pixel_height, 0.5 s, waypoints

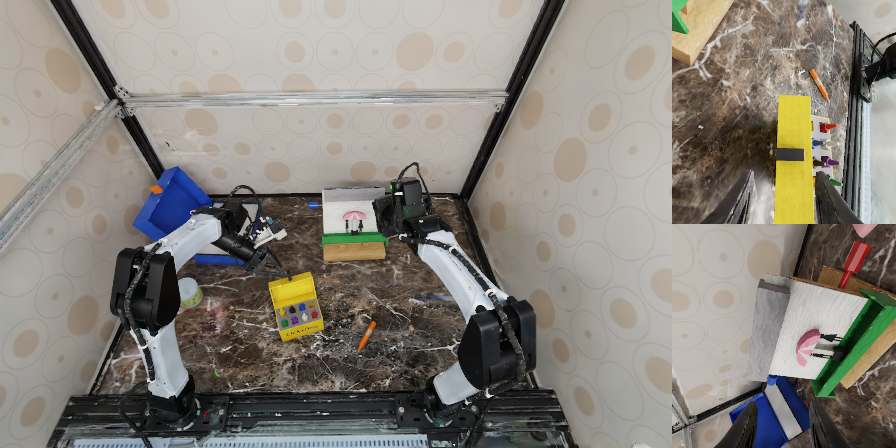R 118 631 572, -26 59 77, 25 81 -54, 38. L -160 744 453, 78 61 -18, 25 -55 -80, 45. Camera 897, 0 77 64, 100 0 0

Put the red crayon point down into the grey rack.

R378210265500500500499 L289279186518513537490
